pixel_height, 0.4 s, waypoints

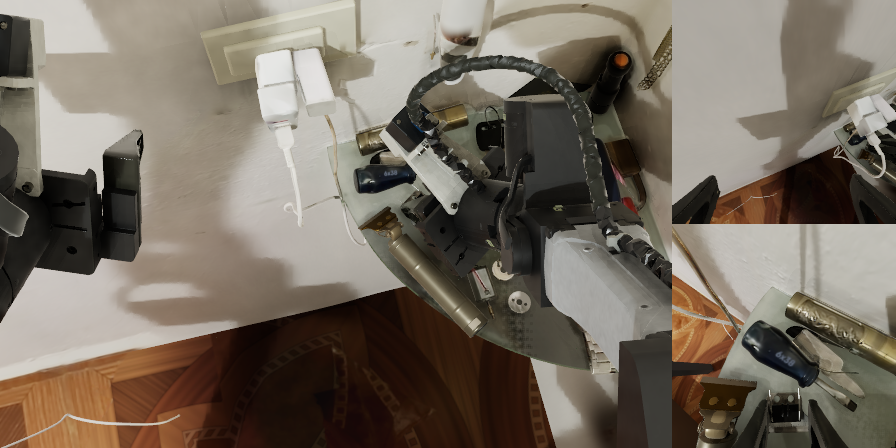R 81 789 313, -48 77 43, 67 1 74, 30. L -173 512 245, 10 57 82, 99 3 -14, 93. Camera 807, 0 94 34, 100 0 0

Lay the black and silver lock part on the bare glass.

R423203017498500499495 L057138295
